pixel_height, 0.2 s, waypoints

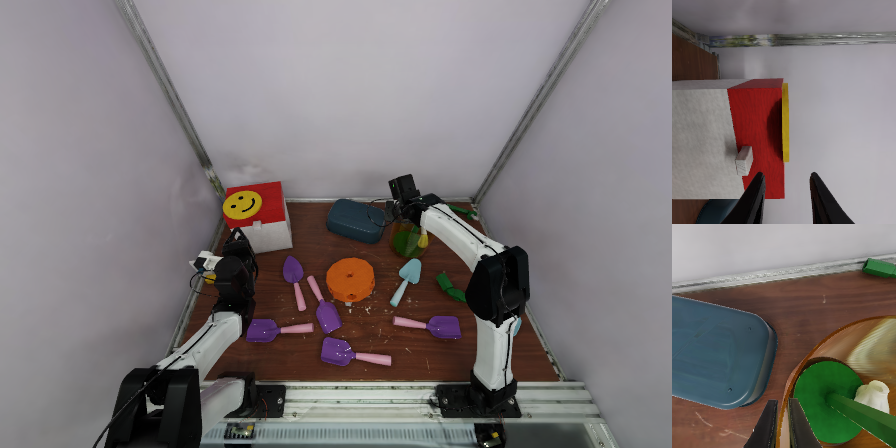R 212 637 579, 7 77 63, 99 3 -14, 7. L -290 564 429, -29 0 96, 1 -100 0, 36. Camera 800, -1 77 64, 100 1 0

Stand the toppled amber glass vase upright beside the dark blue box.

R394210163508498494493 L239235236500500500501
